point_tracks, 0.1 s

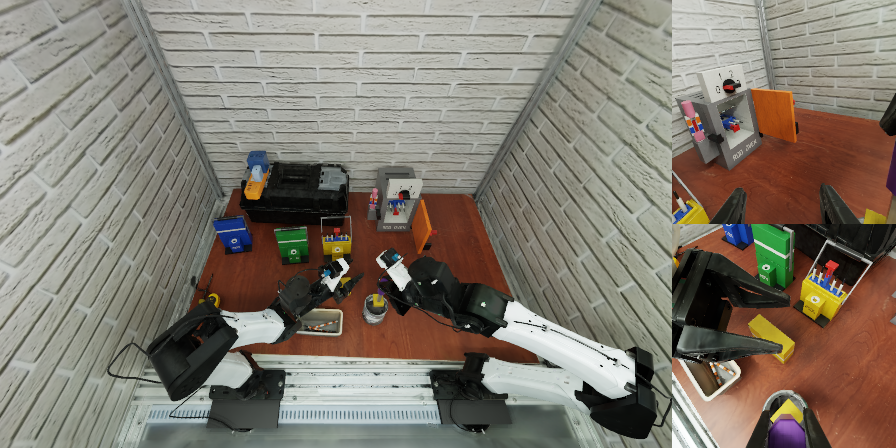R 125 153 700, -55 -4 84, 71 -55 44, 20. L 51 127 756, 82 -46 34, 57 71 -41, 46. Camera 885, 1 -62 -78
0: (422.1, 295.1, 0.600)
1: (379.4, 288.2, 0.691)
2: (389.0, 278.2, 0.708)
10: (317.8, 292.7, 0.716)
11: (361.2, 278.8, 0.743)
12: (347.2, 260.3, 0.770)

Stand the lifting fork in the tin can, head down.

0: (421.4, 295.2, 0.601)
1: (381.3, 286.0, 0.696)
2: (386.2, 280.9, 0.705)
10: (317.8, 292.7, 0.716)
11: (361.4, 279.0, 0.742)
12: (347.1, 260.1, 0.770)
